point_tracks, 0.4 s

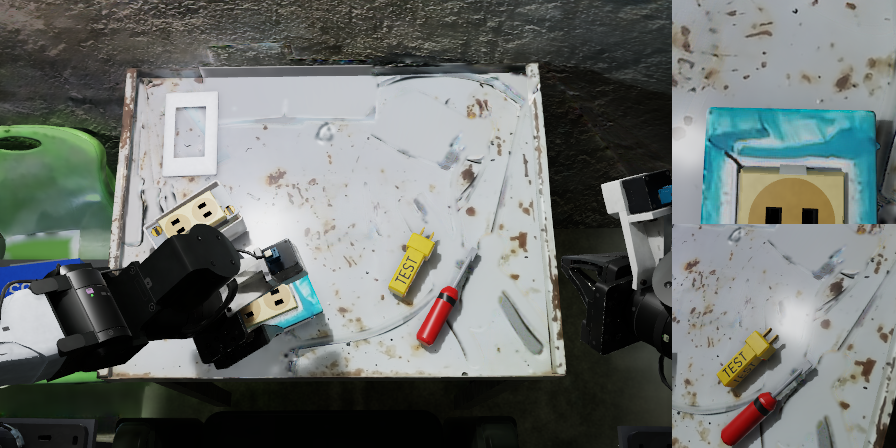R 223 40 677, -44 -32 84, 89 -22 39, 0. L -84 88 809, 53 5 85, 40 87 -30, 70. Camera 1504, -3 -31 -95
0: (681.7, 321.8, 0.577)
1: (565.3, 269.5, 0.673)
2: (581.7, 264.2, 0.681)
10: (185.4, 308.3, 0.707)
11: (276.0, 339.7, 0.795)
12: (246.1, 267.3, 0.822)

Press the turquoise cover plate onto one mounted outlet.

0: (683.7, 321.9, 0.575)
1: (566.5, 269.1, 0.671)
2: (582.9, 263.9, 0.679)
10: (184.8, 317.3, 0.713)
11: (271.2, 342.5, 0.806)
12: (238.2, 277.4, 0.831)
